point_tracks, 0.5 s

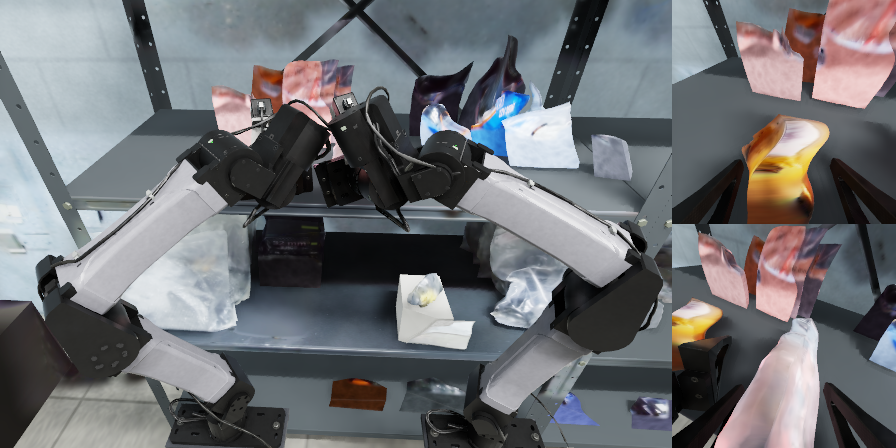R 24 -93 646, -22 -26 94, 93 -34 13, 83. L -121 -94 682, -22 -25 94, 97 -13 19, 92. Camera 727, 0 -81 -58
0: (372.9, 178.1, 0.533)
1: (321.1, 177.5, 0.639)
2: (378.8, 157.7, 0.652)
10: (270.8, 179.7, 0.568)
11: (298.3, 166.8, 0.693)
12: (233.5, 173.3, 0.671)

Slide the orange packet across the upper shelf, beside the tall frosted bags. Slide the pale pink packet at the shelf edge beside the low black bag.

0: (373.9, 178.3, 0.533)
1: (323.3, 176.8, 0.639)
2: (378.1, 158.4, 0.652)
10: (270.2, 178.8, 0.568)
11: (296.2, 165.8, 0.691)
12: (234.0, 172.2, 0.670)
